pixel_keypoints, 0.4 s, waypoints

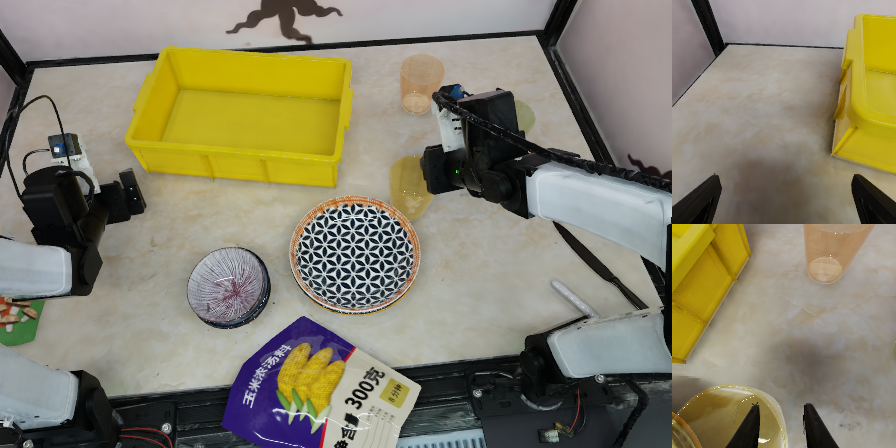R 159 -101 780, -27 -20 94, 95 -21 22, 31. L -388 -71 787, -22 -55 81, 97 -19 13, 93. Camera 715, 0 -51 -86

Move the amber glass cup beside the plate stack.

R636426506585417507610411505 L250495500
